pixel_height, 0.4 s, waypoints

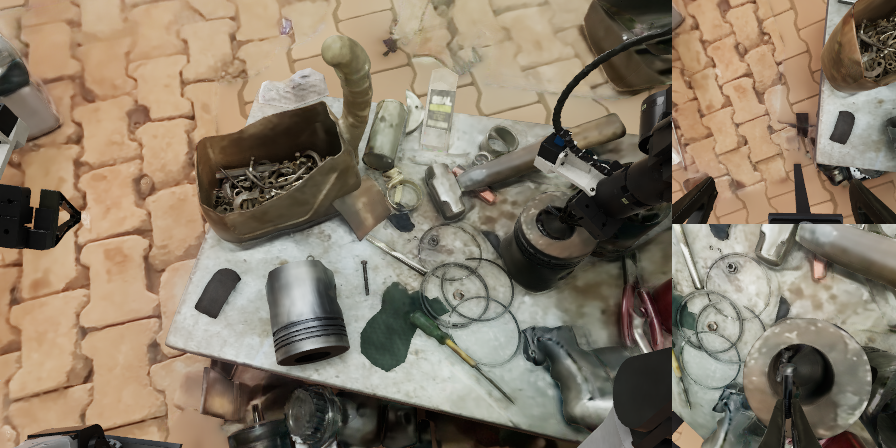R 349 587 310, -16 97 19, 74 -1 67, 7. L -366 472 256, 5 88 47, 99 2 -13, 93. Camera 776, 0 89 45, 100 0 0

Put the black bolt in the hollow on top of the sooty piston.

R570223162498500501493 L035212304
